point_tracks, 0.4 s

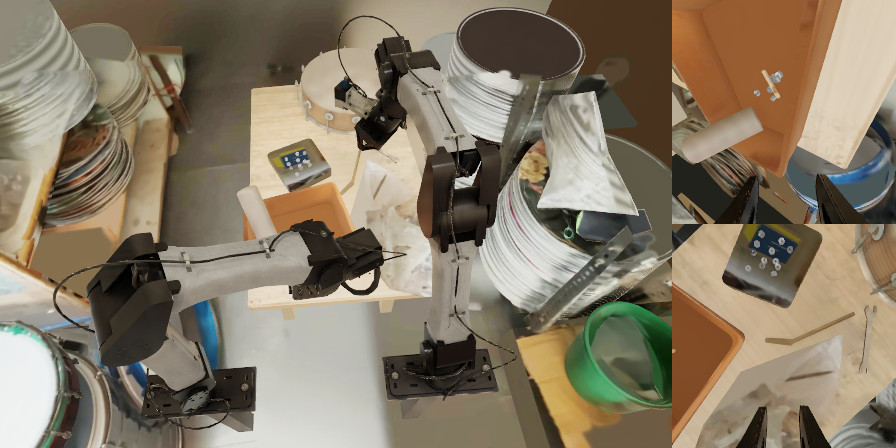R 64 -177 889, -32 31 90, 59 -68 44, 23. L -71 79 800, -28 0 96, 8 100 2, 41. Camera 833, -1 -54 -84
0: (389.4, 111.8, 0.782)
1: (359.9, 148.4, 0.880)
2: (371.0, 136.7, 0.899)
10: (313.5, 271.6, 0.684)
11: (300.7, 280.1, 0.800)
12: (298.2, 249.2, 0.799)

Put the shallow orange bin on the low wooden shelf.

0: (392.1, 111.9, 0.768)
1: (361.1, 148.5, 0.866)
2: (372.6, 136.3, 0.886)
10: (314.9, 274.2, 0.707)
11: (298.6, 279.6, 0.822)
12: (299.5, 250.0, 0.820)
